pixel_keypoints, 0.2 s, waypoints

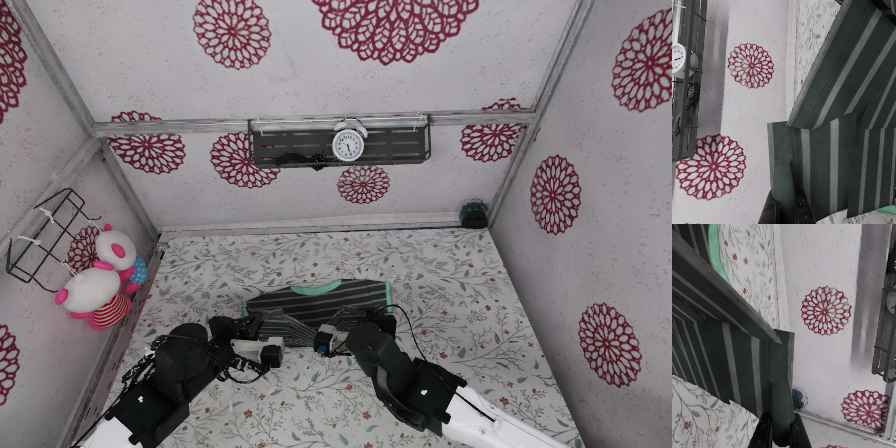R 63 185 706, -14 -36 92, 3 -93 -36, 11. L -160 191 703, 47 -37 80, 10 92 37, 11. Camera 887, -2 -69 -72

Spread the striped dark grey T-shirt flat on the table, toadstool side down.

R549746493538689497538677505 L377749490422695497420684506
